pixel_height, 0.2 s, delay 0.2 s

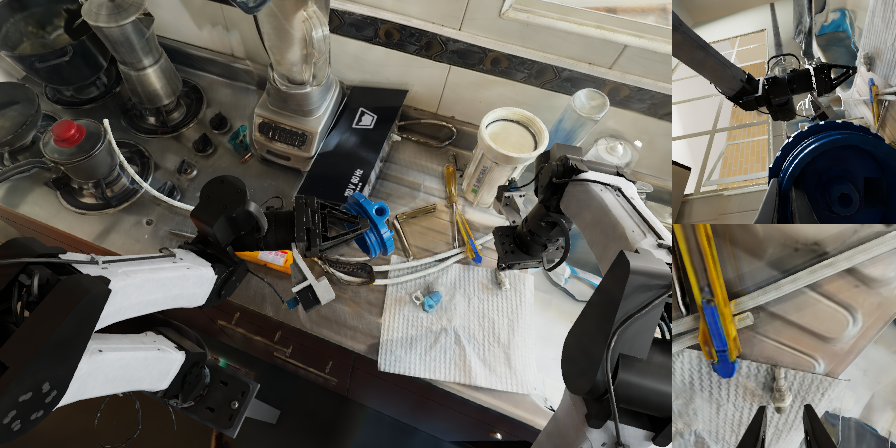R 305 658 276, -2 100 -4, 100 2 9, 27. L 33 500 269, 100 0 6, -1 98 20, 10. Camera 706, 0 88 48, 100 0 0

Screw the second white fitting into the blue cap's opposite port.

R502271019502497500499 L361226206500500500490
